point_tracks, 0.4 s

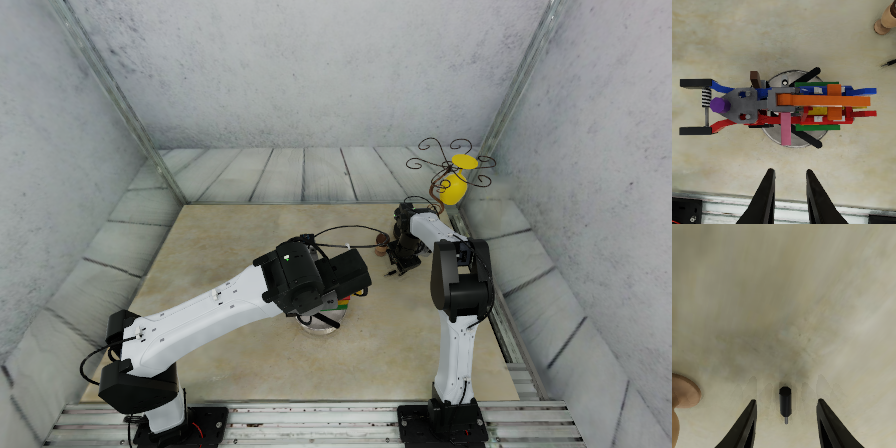R 207 147 885, -6 66 75, 38 71 -60, 44. L -55 148 579, -6 21 97, 99 -7 8, 19. Camera 792, 0 -66 -75
0: (406.9, 246.3, 0.796)
1: (392.7, 260.2, 0.904)
2: (402.6, 275.5, 0.866)
10: (309.1, 293.9, 0.462)
11: (320.0, 290.7, 0.581)
12: (302.2, 292.3, 0.578)

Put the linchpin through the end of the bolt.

0: (406.5, 247.6, 0.799)
1: (392.4, 261.4, 0.907)
2: (402.5, 276.5, 0.870)
10: (309.1, 293.9, 0.462)
11: (319.9, 290.7, 0.581)
12: (302.3, 292.3, 0.578)
